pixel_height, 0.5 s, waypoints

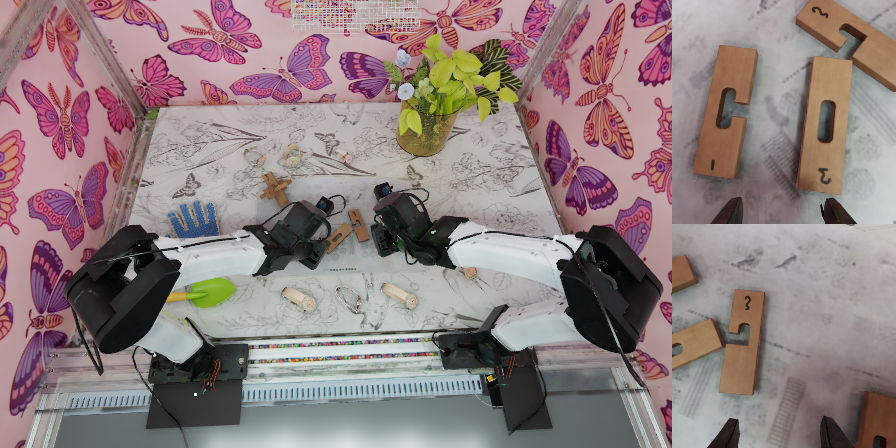R 118 757 403, -22 79 57, 92 -3 39, 46. L -44 786 383, 30 82 48, 83 3 -56, 45. Camera 825, 1 88 48, 100 -1 0

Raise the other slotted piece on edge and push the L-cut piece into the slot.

R367232051512508506499 L323240055504516492501
